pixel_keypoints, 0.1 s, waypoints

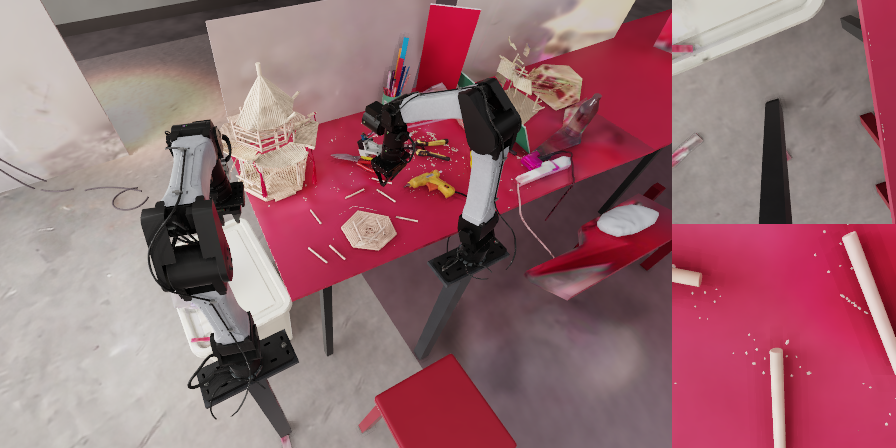R 151 -132 1093, -2 61 79, 72 -54 44, 34. L -247 -10 855, 2 58 81, 98 -15 8, 32. Camera 836, 0 -62 -78

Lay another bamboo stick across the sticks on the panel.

R556393505546445505556433501 L375445493402496491376502489
